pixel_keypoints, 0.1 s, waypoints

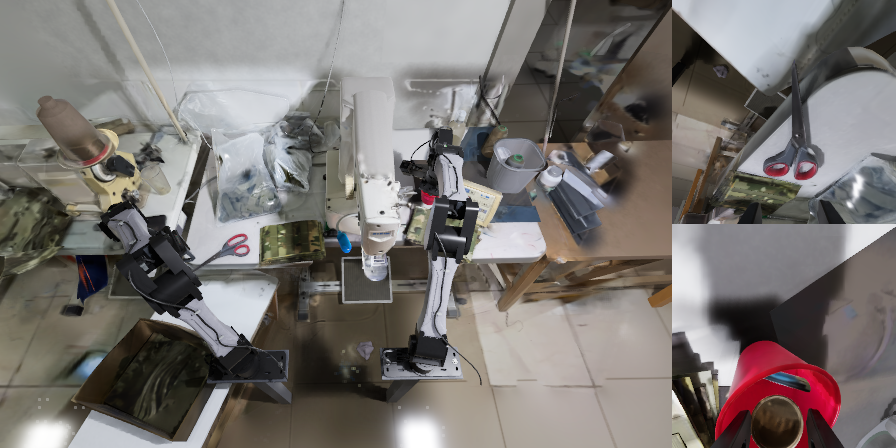R 316 -122 1150, 13 24 96, 47 -87 15, 36. L -427 86 1005, 33 33 88, -57 -68 46, 35. Camera 985, -3 -54 -84

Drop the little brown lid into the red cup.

R601419486590450490600424488 L320527499349533501358557497
